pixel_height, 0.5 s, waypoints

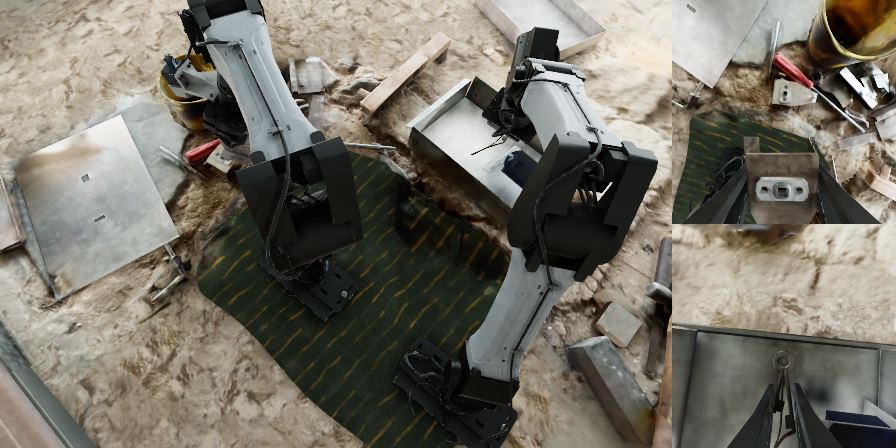R 361 623 479, 32 88 34, 74 -1 -67, 22. L -171 515 396, -26 96 11, 35 -1 94, 60. Camera 688, 0 92 39, 100 0 0

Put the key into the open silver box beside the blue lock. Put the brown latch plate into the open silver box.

R500141019497500503478 L275122168497534498459
